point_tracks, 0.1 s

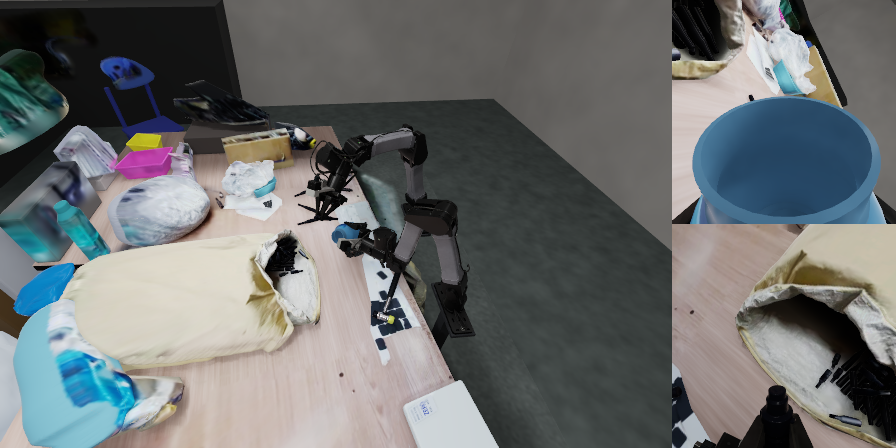R -50 -26 1014, -42 91 -1, -79 -36 51, 15. L 32 38 1200, -77 -38 51, 24 -92 -32, 83. Camera 954, 0 -73 -68
0: (335.9, 182.4, 1.014)
1: (324.6, 217.9, 1.005)
2: (316.4, 214.3, 1.023)
10: (370.3, 247.0, 1.139)
11: (347.9, 221.4, 1.184)
12: (341.2, 245.8, 1.217)

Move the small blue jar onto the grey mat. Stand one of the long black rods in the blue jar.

0: (332.3, 192.2, 1.023)
1: (320.4, 227.0, 1.011)
2: (315.4, 225.0, 1.021)
10: (368.5, 245.7, 1.144)
11: (344.4, 225.0, 1.190)
12: (340.4, 239.5, 1.212)
